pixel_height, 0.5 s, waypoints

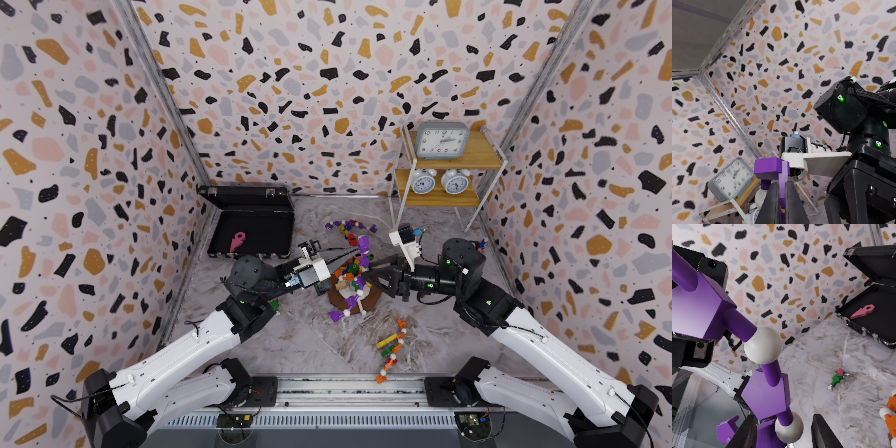R 84 537 307, -96 17 21, 27 52 81, 32. L 42 436 294, 91 -35 22, 39 56 -73, 6. Camera 879, 2 77 64, 100 -2 0

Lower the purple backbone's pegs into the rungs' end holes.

R369270347501501501501 L353251443500500500494
